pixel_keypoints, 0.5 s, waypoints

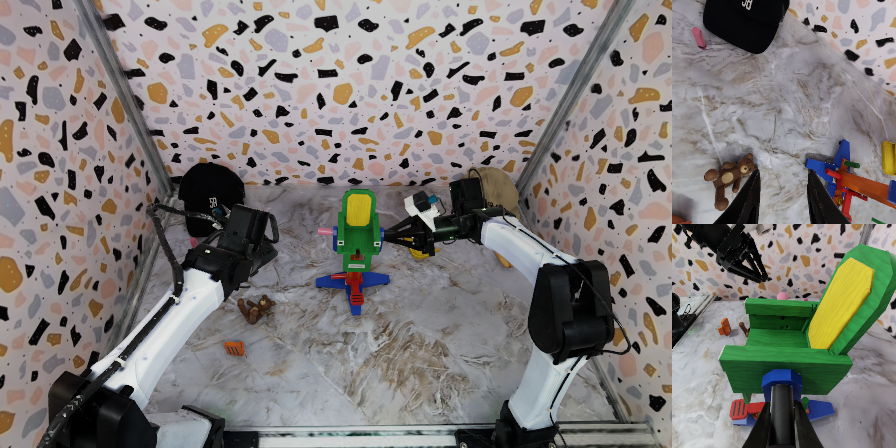R 128 26 840, -97 14 19, 2 -76 65, 13. L -178 60 806, -6 -4 100, 82 -57 2, 33. Camera 867, 3 -65 -76

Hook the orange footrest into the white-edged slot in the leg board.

R609506500556522505555512495 L365598473393597476383627462
